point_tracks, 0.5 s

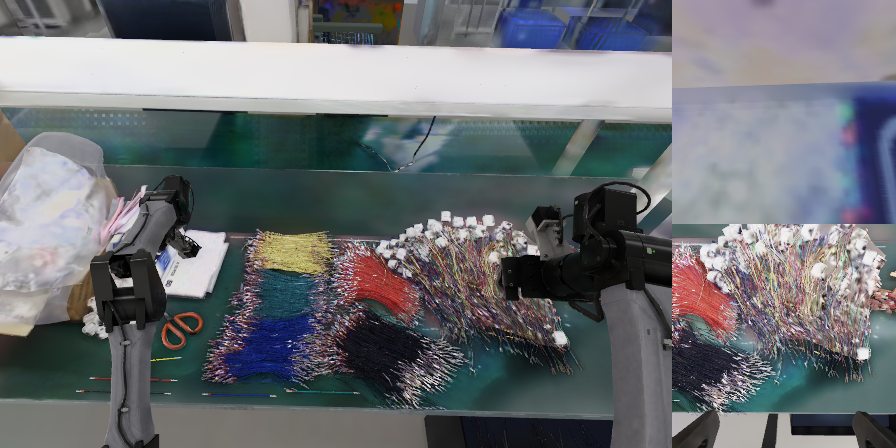R 336 103 615, 1 26 97, 100 3 -2, 92. L -517 46 963, -72 36 60, -16 76 -63, 40. Camera 820, 2 -68 -74
0: (572.0, 274.8, 0.499)
1: (495.8, 281.9, 0.616)
2: (560.3, 284.0, 0.614)
10: (166.2, 225.2, 0.891)
11: (142.1, 249.4, 0.944)
12: (152.9, 232.2, 0.982)

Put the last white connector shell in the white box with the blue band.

0: (572.0, 274.9, 0.499)
1: (495.8, 281.9, 0.615)
2: (560.3, 284.0, 0.614)
10: (188.8, 217.8, 0.832)
11: (159.5, 241.5, 0.884)
12: (170.6, 222.9, 0.921)
